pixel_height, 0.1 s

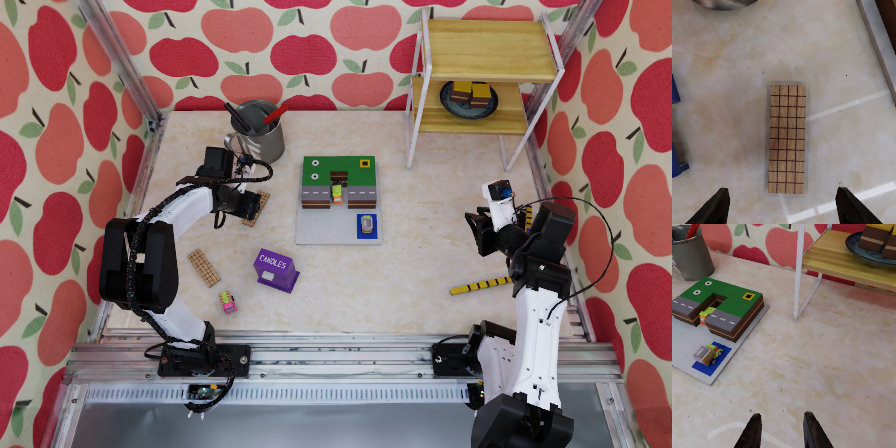R 285 753 437, -37 47 80, 91 0 41, 28. L -249 892 556, 13 89 44, 94 2 -33, 70. Camera 968, -1 87 48, 100 1 0

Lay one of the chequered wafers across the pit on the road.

R476215215500500500501 L246200087505504496499
